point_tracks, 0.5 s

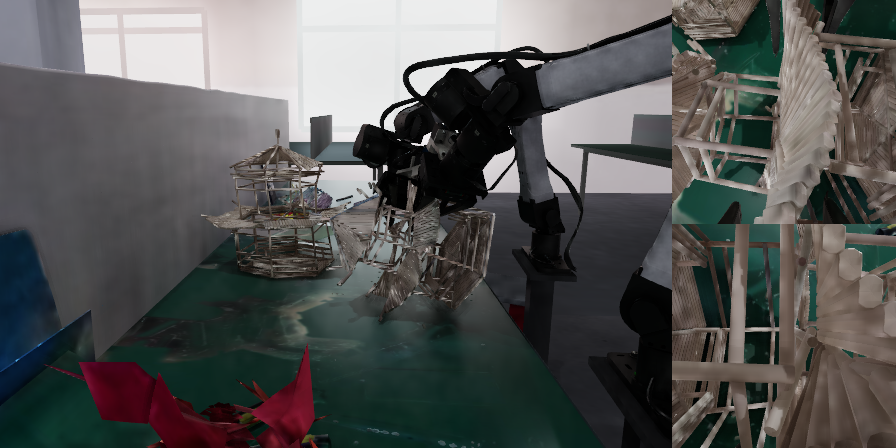R 126 -2 1048, -6 80 -59, -93 -26 -26, 39. L 154 -27 899, -31 56 77, 95 16 27, 40. Camera 349, 0 -98 -20
0: (401.4, 175.6, 1.119)
1: (416.0, 226.8, 1.055)
2: (388.0, 218.6, 1.040)
10: (465.5, 159.8, 0.807)
11: (446.1, 210.4, 0.907)
12: (413.0, 204.4, 0.891)

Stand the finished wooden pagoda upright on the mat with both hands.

0: (401.2, 174.7, 1.119)
1: (409.1, 223.8, 1.051)
2: (394.6, 219.5, 1.043)
10: (465.8, 159.0, 0.806)
11: (436.7, 207.8, 0.902)
12: (422.9, 205.2, 0.895)
